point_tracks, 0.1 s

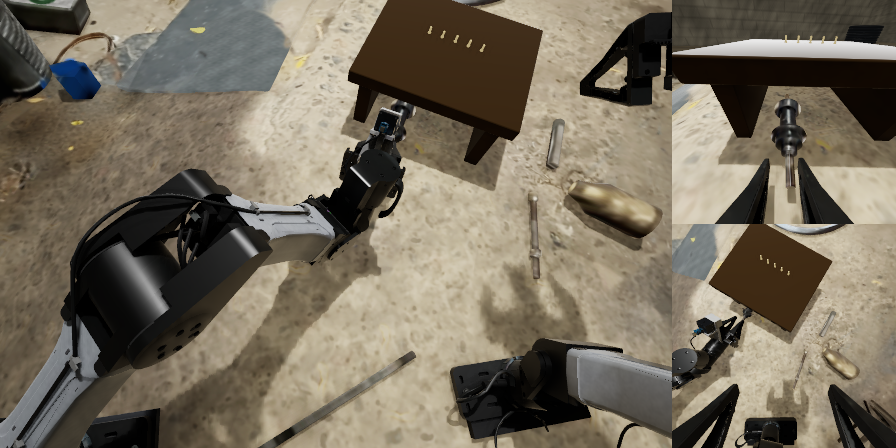R 300 -142 342, -12 -11 99, 99 -9 11, 95. L 87 -143 624, 33 -71 62, 93 35 -10, 31. Camera 745, 7 -40 -92
0: (817.8, 26.9, 0.224)
1: (584.3, 84.4, 0.336)
2: (686.3, 79.2, 0.349)
10: (365.0, 188.1, 0.550)
11: (396.8, 150.1, 0.622)
12: (370.3, 140.8, 0.627)

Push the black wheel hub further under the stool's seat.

0: (818.0, 26.9, 0.224)
1: (584.3, 84.4, 0.336)
2: (686.3, 79.2, 0.349)
10: (364.3, 191.6, 0.556)
11: (395.6, 156.1, 0.631)
12: (369.6, 146.2, 0.635)
